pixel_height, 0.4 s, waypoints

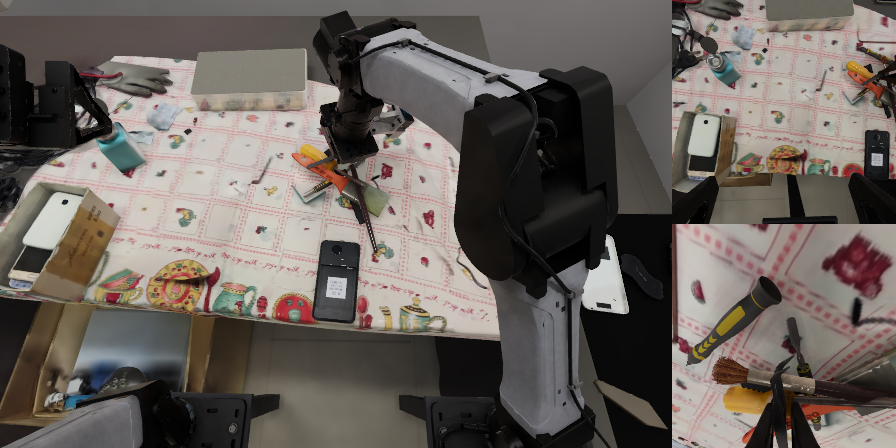R 1 501 376, -18 97 14, 35 20 -92, 14. L -272 244 221, 2 88 47, 100 0 -3, 95. Camera 551, -1 90 43, 100 1 0

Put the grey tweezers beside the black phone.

R340145077500500500486
